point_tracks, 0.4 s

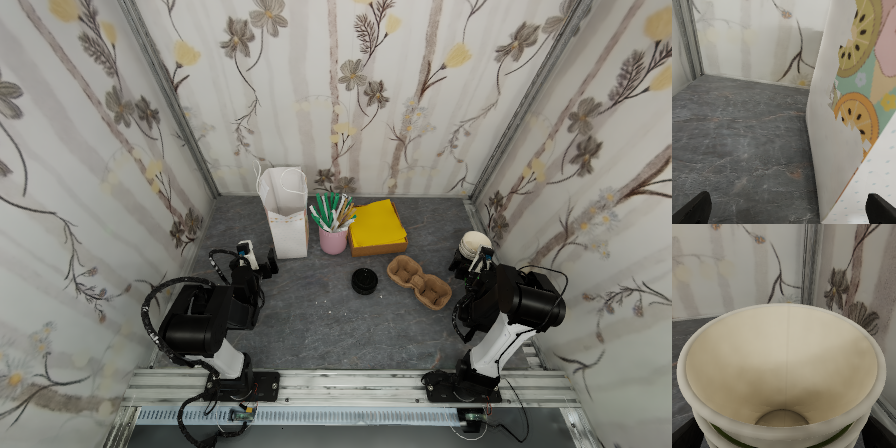R 463 108 934, 27 -65 71, 96 22 -16, 93. L -262 98 914, -7 -64 76, 99 -13 -2, 93. Camera 883, 1 -63 -78
0: (474.9, 284.3, 0.849)
1: (454.6, 251.9, 0.943)
2: (489.3, 259.8, 0.925)
10: (251.5, 282.1, 0.822)
11: (274.2, 251.0, 0.913)
12: (240.6, 255.4, 0.915)

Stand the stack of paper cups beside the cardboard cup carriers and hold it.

0: (474.3, 281.5, 0.857)
1: (454.3, 249.9, 0.952)
2: (488.7, 257.8, 0.933)
